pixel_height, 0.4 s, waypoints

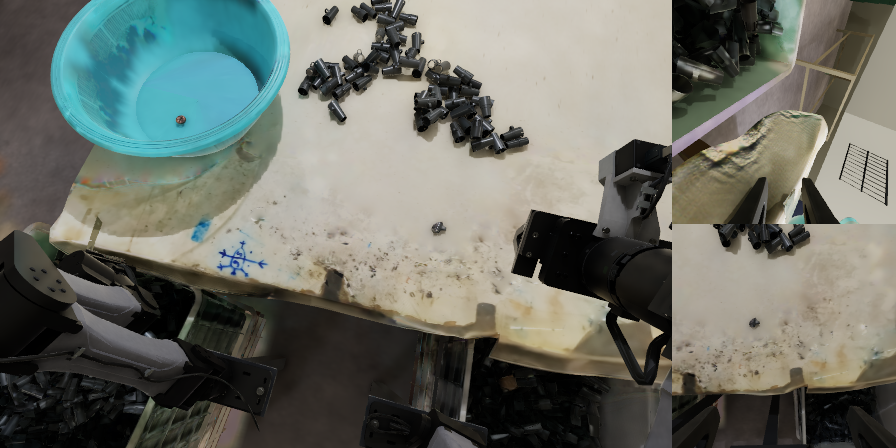R 263 397 109, 13 89 45, 97 -1 -26, 92. L -501 701 169, -73 47 49, -51 -86 7, 26. Camera 700, 0 94 33, 100 0 0

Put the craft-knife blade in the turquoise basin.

R563248303500500500501 L086258001501500500474
